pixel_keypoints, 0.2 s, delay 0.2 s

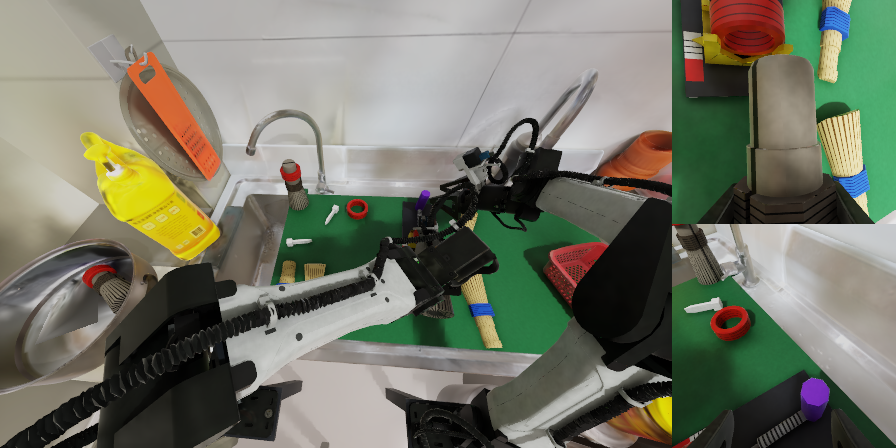R 269 -78 563, -69 -19 69, 64 -59 49, 59. L 216 106 479, 50 11 86, 87 -7 -49, 52. Camera 556, -3 -56 -83

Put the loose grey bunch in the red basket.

R687493220607474301632477320 L549528450587540434573540407
